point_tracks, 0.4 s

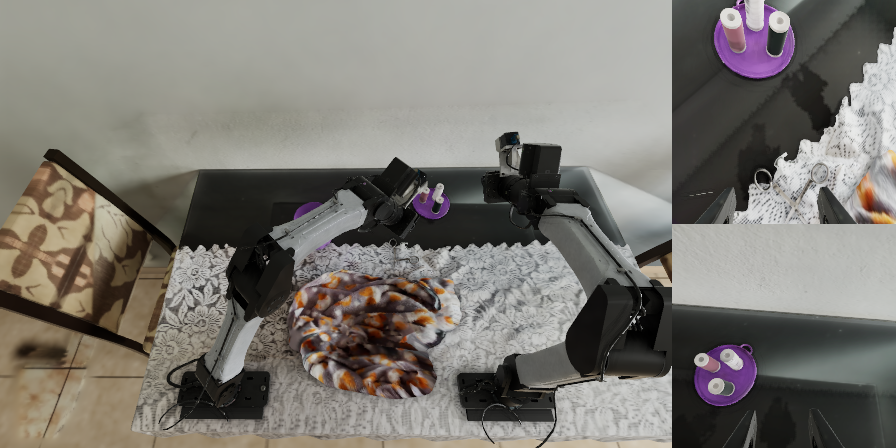R 376 -106 845, -2 -30 95, 100 -9 -1, 35. L 168 -9 876, 48 18 86, 67 56 -49, 53. Camera 869, -2 -51 -86
0: (517.8, 190.1, 0.731)
1: (480.8, 180.8, 0.845)
2: (503.9, 178.8, 0.845)
10: (386.2, 210.0, 0.773)
11: (414.6, 228.7, 0.858)
12: (392.4, 212.6, 0.894)

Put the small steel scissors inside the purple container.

0: (517.7, 190.1, 0.731)
1: (480.5, 180.8, 0.845)
2: (504.1, 178.8, 0.845)
10: (387.5, 223.7, 0.747)
11: (398.6, 255.5, 0.838)
12: (374.4, 238.2, 0.866)
